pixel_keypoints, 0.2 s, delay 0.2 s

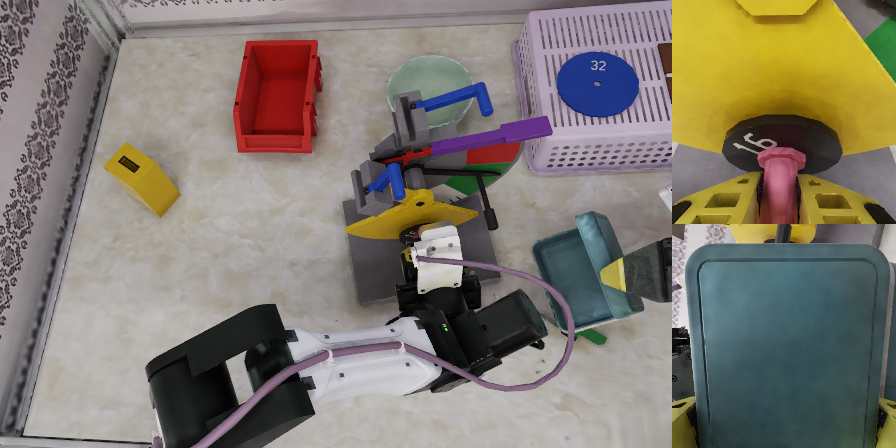R 314 59 683, -80 11 58, 59 8 80, 77. L 119 35 821, -10 -66 75, 98 -20 -4, 15. Camera 853, -13 -40 -91

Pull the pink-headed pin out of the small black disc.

R887568500773578507791580494 L586648494577541494562544494
